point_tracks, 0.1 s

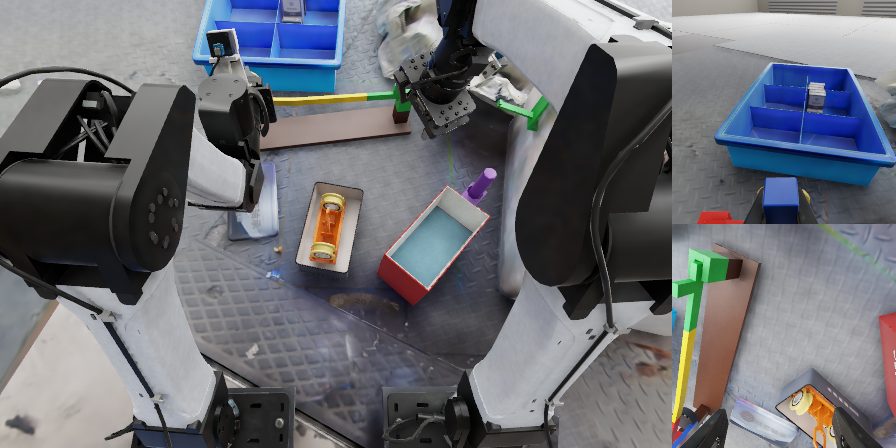R 130 -172 574, -11 17 98, 47 88 -10, 67. L -157 -248 598, -13 -83 54, 99 -12 5, 16. Camera 659, 0 -39 -92
0: (449.1, 71.8, 0.456)
1: (404.1, 93.2, 0.578)
2: (431.0, 139.2, 0.569)
10: (240.5, 123.8, 0.533)
11: (252.4, 73.2, 0.598)
12: (230.6, 75.4, 0.597)

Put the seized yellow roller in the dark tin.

0: (424.6, 78.0, 0.454)
1: (383.3, 105.7, 0.576)
2: (408.8, 151.2, 0.560)
10: (241.4, 136.3, 0.518)
11: (248.3, 83.1, 0.582)
12: (235.8, 84.2, 0.581)
